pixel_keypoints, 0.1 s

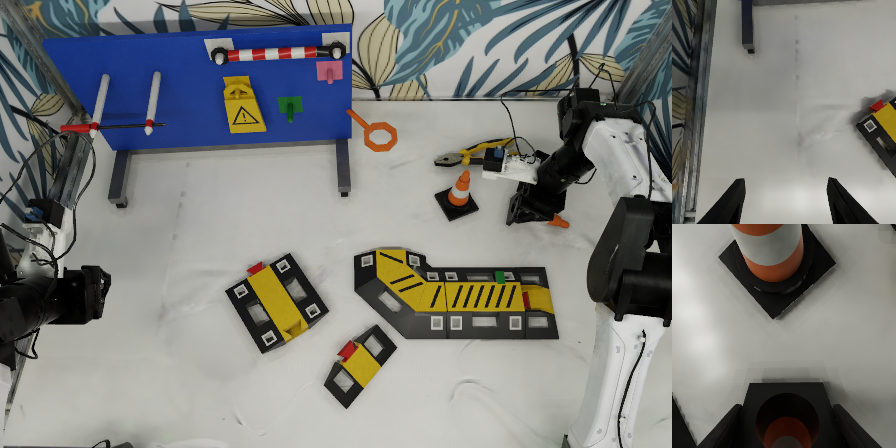R 337 -37 944, -24 43 87, 31 -81 49, 62. L -342 77 699, 3 -11 99, 100 0 -3, 57. Camera 861, -2 -48 -88

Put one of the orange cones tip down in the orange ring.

R733380431687447459700396440 L193621500278586500218585500
